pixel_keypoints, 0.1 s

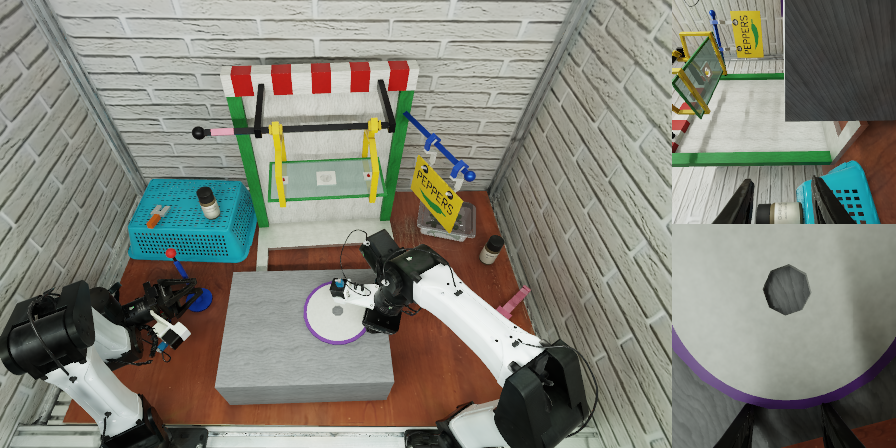R 81 202 797, -21 56 80, 28 -75 60, 46. L -327 147 852, 87 -39 32, -1 62 78, 39. Camera 903, 1 -62 -78

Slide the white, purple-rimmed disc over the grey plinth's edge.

R549602503529661500537615504 L305632500362606503354585497
